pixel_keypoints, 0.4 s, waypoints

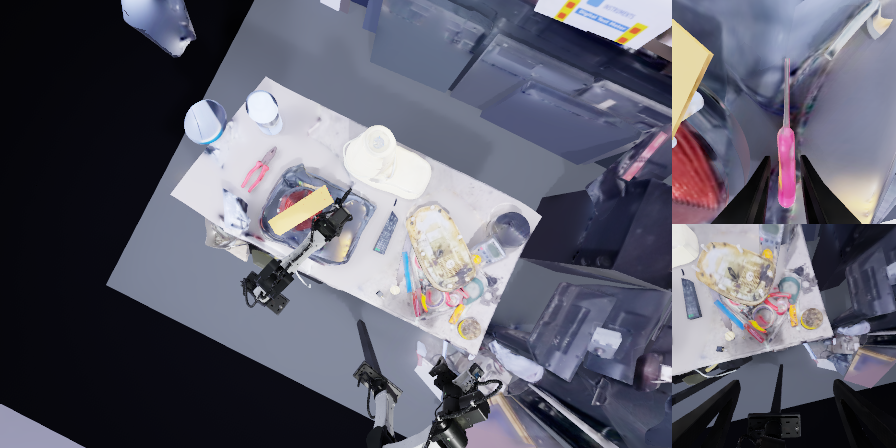R 389 481 1072, 32 -35 88, 77 63 -4, 94. L -18 -6 1365, 7 -13 99, 94 34 -2, 31. Camera 1416, 0 -4 -100

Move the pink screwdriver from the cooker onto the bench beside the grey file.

R616759500 L493504506499501506491497506
